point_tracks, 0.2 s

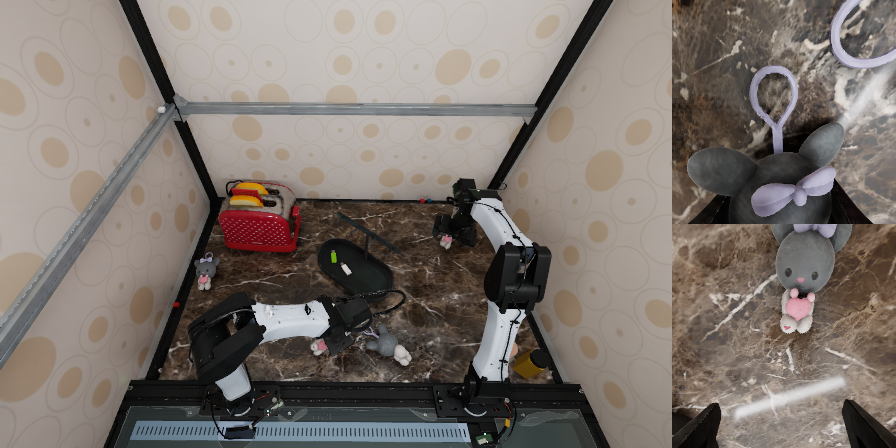R 381 51 979, 1 47 88, 93 32 -18, 88. L -3 332 858, 4 47 88, 49 76 -43, 57. Camera 893, 2 -65 -76
0: (461.5, 222.0, 0.873)
1: (432.6, 233.7, 0.989)
2: (464.3, 244.3, 0.969)
10: (333.2, 329.8, 0.752)
11: (341.4, 348.1, 0.841)
12: (328.8, 324.0, 0.874)

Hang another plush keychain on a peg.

0: (465.3, 216.3, 0.885)
1: (436.3, 224.6, 1.005)
2: (466.8, 237.3, 0.985)
10: (333.2, 329.7, 0.752)
11: (340.7, 346.7, 0.843)
12: (329.4, 325.2, 0.873)
